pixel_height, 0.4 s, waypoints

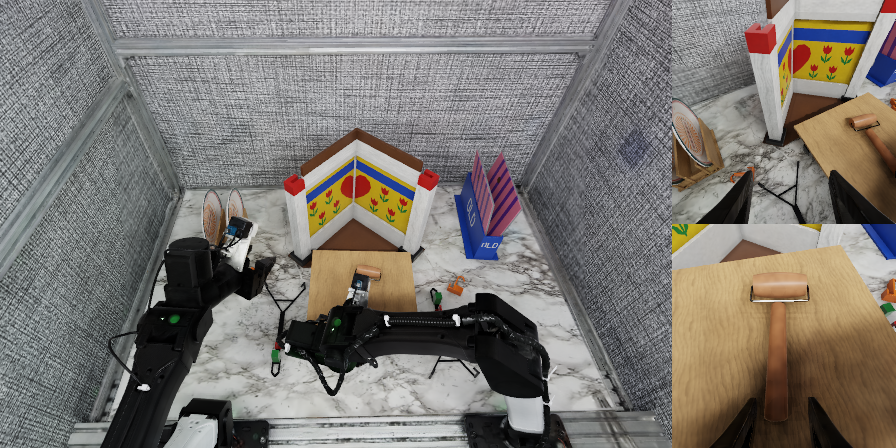R 46 750 375, 22 65 73, 96 -1 -27, 39. L -158 607 433, 43 42 80, 88 1 -48, 56. Camera 873, 0 76 65, 100 0 0

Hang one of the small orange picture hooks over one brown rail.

R368312150495473507501 L259256266500500500499
